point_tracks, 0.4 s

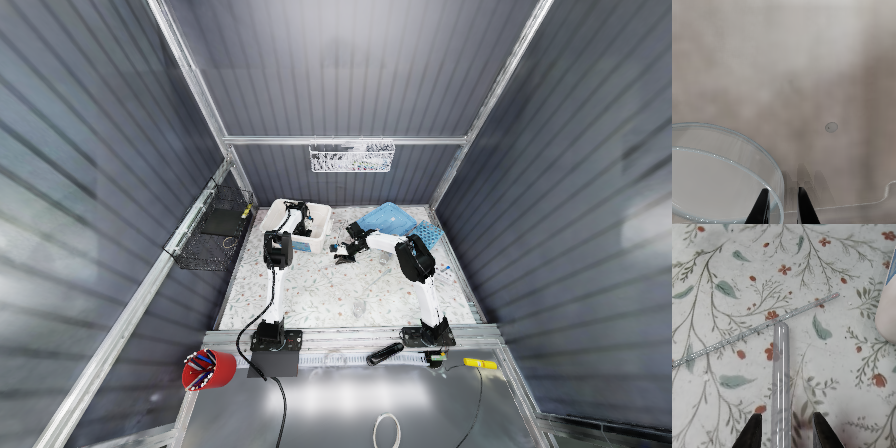R 3 185 956, -69 57 44, -23 -76 61, 30. L -186 96 1057, 0 64 77, 92 31 -25, 15. Camera 902, 0 -63 -77
0: (354.0, 248.4, 0.903)
1: (337.8, 264.8, 0.941)
2: (335.5, 256.2, 0.972)
10: (299.8, 227.7, 0.965)
11: (305.7, 242.2, 1.053)
12: (300.2, 240.1, 1.062)

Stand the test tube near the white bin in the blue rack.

0: (353.6, 251.2, 0.918)
1: (337.5, 267.3, 0.954)
2: (335.2, 258.5, 0.986)
10: (299.2, 225.7, 0.952)
11: (305.3, 240.4, 1.039)
12: (299.6, 238.3, 1.049)
